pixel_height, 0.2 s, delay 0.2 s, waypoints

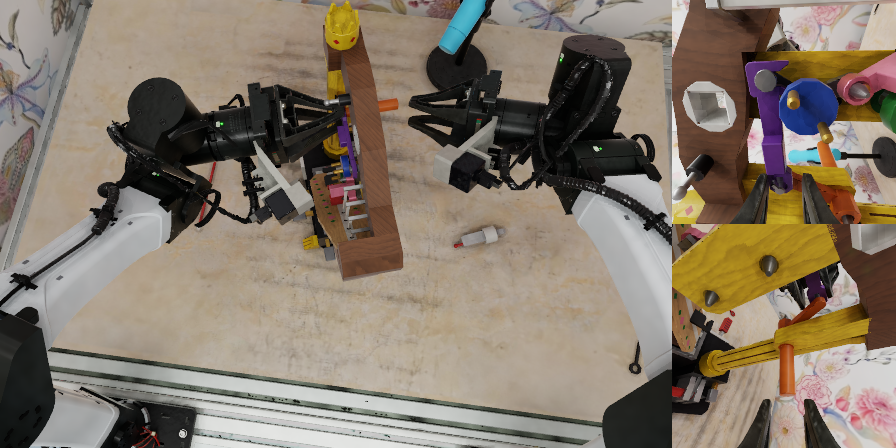R 100 518 278, -94 22 26, -7 -89 46, 23. L -5 487 255, 99 -4 15, 4 100 2, 24. Camera 764, -1 97 25, 100 1 0

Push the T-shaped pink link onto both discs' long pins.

R419113246500500500499 L313119281498499499499
